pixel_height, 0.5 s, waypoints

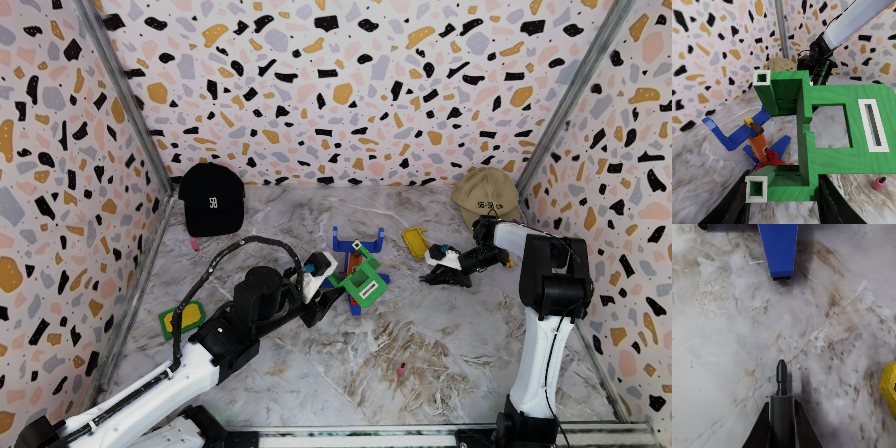R 286 850 540, -71 71 -2, -2 0 100, 13. L 8 622 388, 73 27 62, 62 11 -78, 46. Camera 867, 2 76 65, 100 -3 0

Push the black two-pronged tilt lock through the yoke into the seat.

R433279018500500500487 L338256287549509524487
